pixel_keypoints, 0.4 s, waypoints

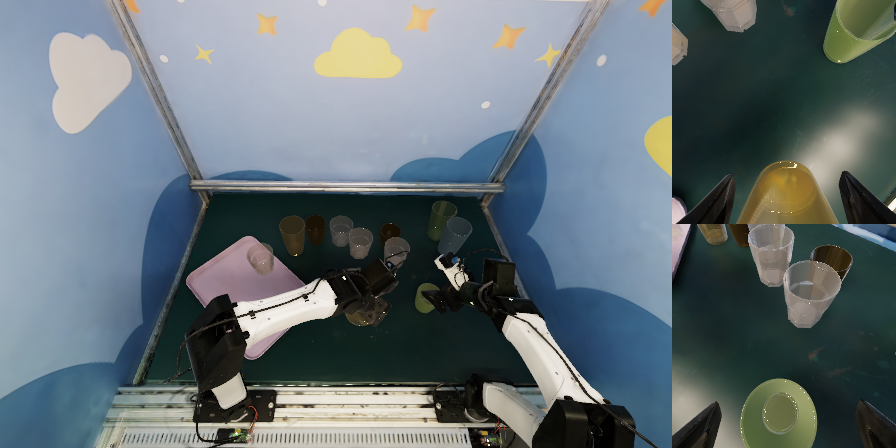R 288 171 832, -51 -6 86, 76 -51 41, 97. L 97 214 796, 34 31 89, 70 55 -46, 76. Camera 879, 2 -64 -77

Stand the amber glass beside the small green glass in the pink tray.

R634614512585613514609581509 L467612480497625499469599481
